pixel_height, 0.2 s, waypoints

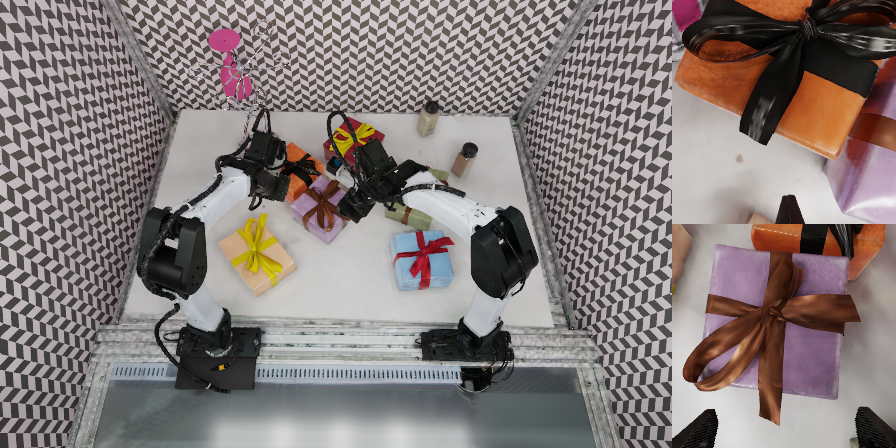R 36 859 514, -43 86 28, 55 1 83, 80. L -158 888 565, 12 90 41, 96 0 -28, 0. Camera 1004, 0 89 46, 100 0 0

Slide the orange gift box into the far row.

R344200149505503505501 L280176140513499496500
